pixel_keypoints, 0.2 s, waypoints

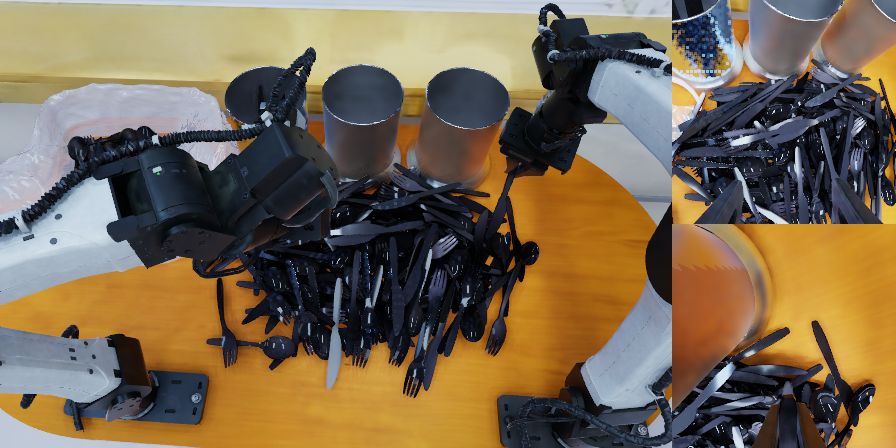R 281 -87 744, -9 38 92, 88 46 -10, 11. L -38 -30 590, 31 -16 94, 95 4 -30, 56. Camera 711, -2 -49 -87

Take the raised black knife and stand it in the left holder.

R734324423678392432689404434 L428481474501427461448439471
